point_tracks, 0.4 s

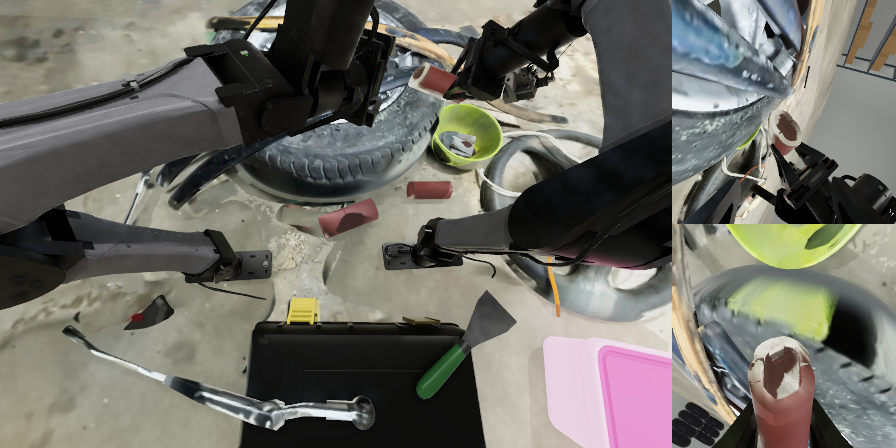R 235 -278 437, -25 -15 96, -24 97 9, 35. L 75 -245 365, 60 -50 62, 15 -69 -70, 69. Camera 568, 4 -30 -95
0: (515.2, 48.4, 0.322)
1: (457.0, 71.3, 0.435)
2: (449.2, 99.5, 0.440)
10: (337.9, 85.2, 0.290)
11: (389.4, 44.0, 0.333)
12: (373.6, 106.4, 0.396)

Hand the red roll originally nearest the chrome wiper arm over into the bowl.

0: (545.2, 47.6, 0.337)
1: (484.8, 81.0, 0.457)
2: (476.5, 104.0, 0.454)
10: (336.3, 88.8, 0.291)
11: (386.2, 47.8, 0.337)
12: (370.2, 109.4, 0.399)
